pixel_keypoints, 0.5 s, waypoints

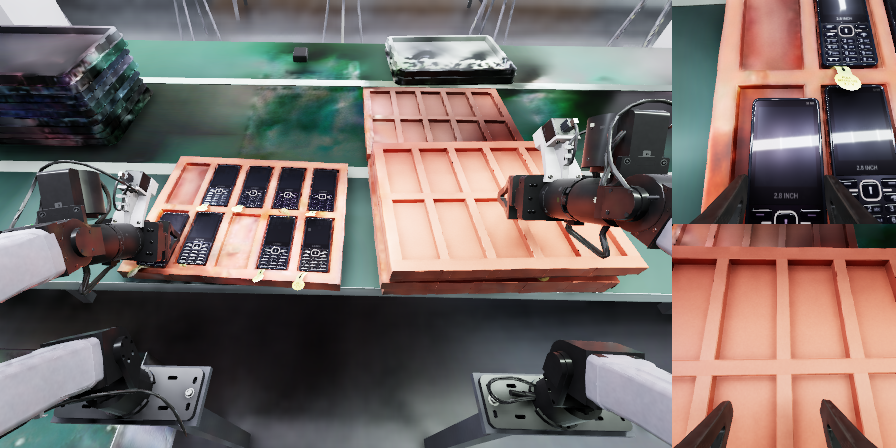R 321 -48 556, -1 -12 99, 100 -1 1, 66. L -333 25 614, 6 -3 100, 100 6 -6, 54. Camera 544, 0 -62 -78

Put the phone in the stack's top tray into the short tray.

R737464500660459500712459500 L273518483327503489308501481
